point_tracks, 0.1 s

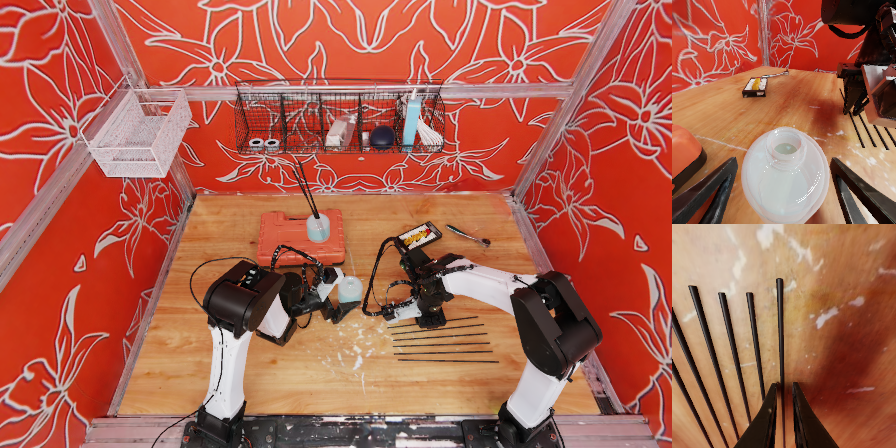R 227 258 913, 1 65 76, -11 -76 64, 16. L 34 180 943, 90 -19 40, 42 69 -60, 92. Camera 877, 0 -65 -76
0: (430.7, 299.6, 0.822)
1: (423.5, 327.7, 0.902)
2: (419.8, 315.0, 0.925)
10: (307.8, 302.1, 0.895)
11: (357.7, 306.5, 0.910)
12: (339.9, 273.9, 0.976)

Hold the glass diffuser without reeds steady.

0: (430.7, 299.6, 0.822)
1: (423.5, 327.7, 0.901)
2: (419.8, 314.9, 0.925)
10: (307.9, 302.5, 0.897)
11: (357.8, 307.0, 0.911)
12: (339.8, 274.2, 0.979)
